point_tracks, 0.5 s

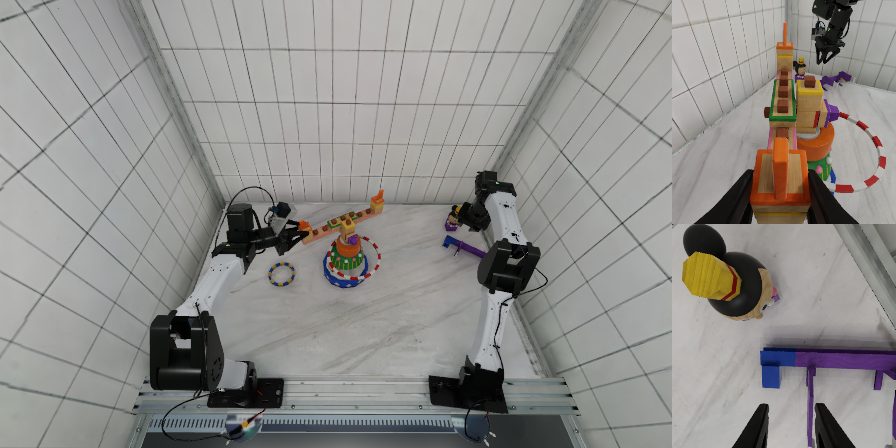R 480 8 1000, 8 42 90, 81 50 -31, 30. L -98 17 795, 85 -19 50, 47 69 -55, 31. Camera 893, 0 -65 -76
0: (479.1, 210.9, 0.892)
1: (459.8, 222.8, 1.007)
2: (472.8, 229.6, 0.992)
10: (262.6, 238.5, 0.735)
11: (306.3, 236.0, 0.781)
12: (299.3, 223.9, 0.809)

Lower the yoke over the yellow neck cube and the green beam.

0: (477.4, 217.5, 0.905)
1: (458.9, 232.3, 1.015)
2: (472.0, 238.5, 0.998)
10: (262.5, 238.5, 0.735)
11: (304.1, 232.2, 0.790)
12: (301.3, 227.4, 0.801)
